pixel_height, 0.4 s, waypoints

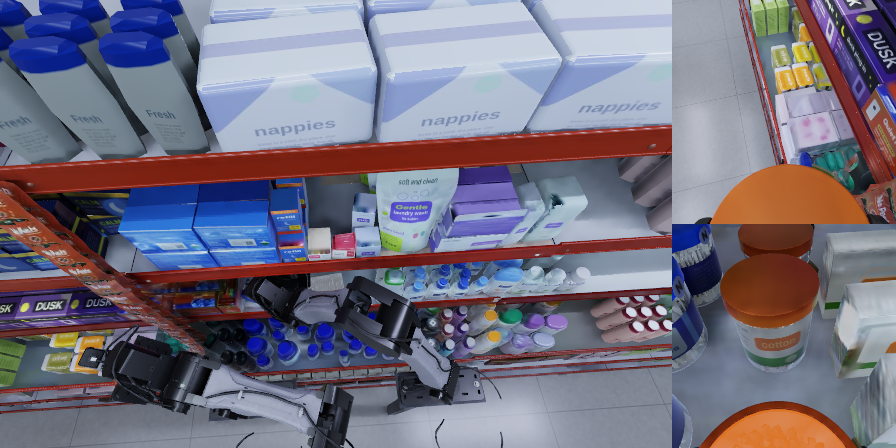R -145 916 417, 0 44 90, 100 2 -1, 67. L -440 766 116, -78 60 17, 19 -3 98, 68. Camera 980, -2 86 51, 100 2 0

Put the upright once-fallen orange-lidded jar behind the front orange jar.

R294262064502504497512 L129368213500500500495
